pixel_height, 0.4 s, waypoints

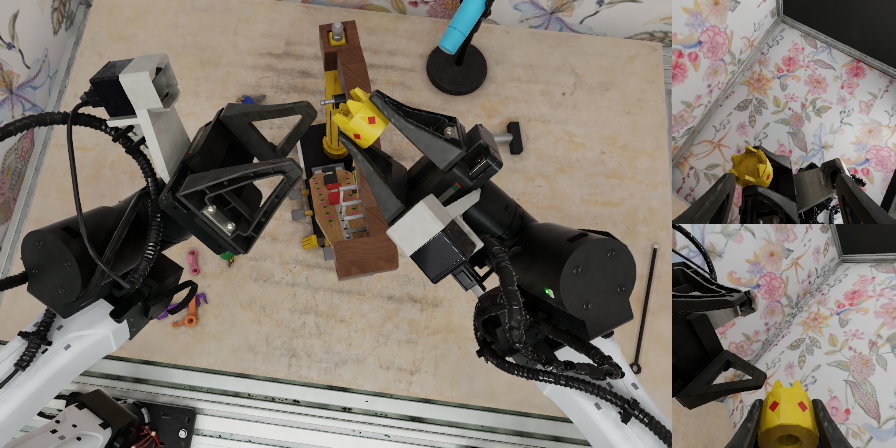R 22 323 165, -77 -39 50, 62 -64 46, 34. L -33 310 143, 82 -53 22, -10 -52 -85, 71. Camera 764, -1 97 25, 100 1 0

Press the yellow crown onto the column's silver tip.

R361117475520498506466 L293142454500500500501
